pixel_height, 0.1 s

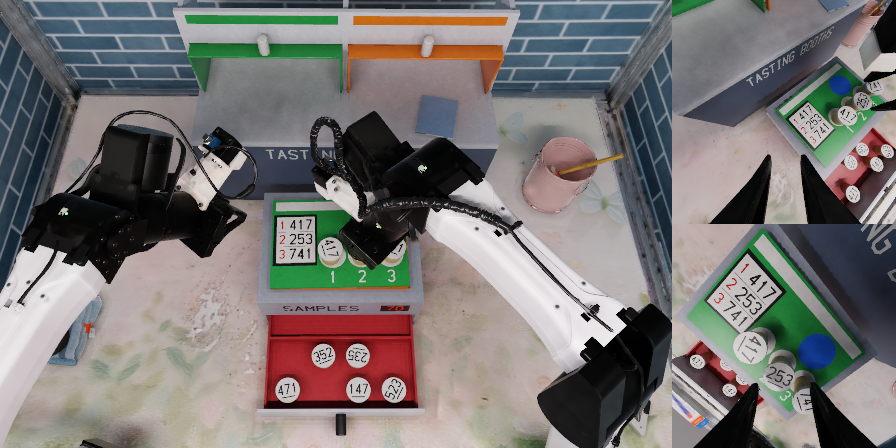R 39 675 318, -21 96 17, 66 1 75, 53. L -149 630 340, 46 76 46, 76 -6 -64, 31. Camera 867, -1 89 45, 100 1 0

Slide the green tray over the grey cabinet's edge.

R380229198499523509501 L264205228502525497499
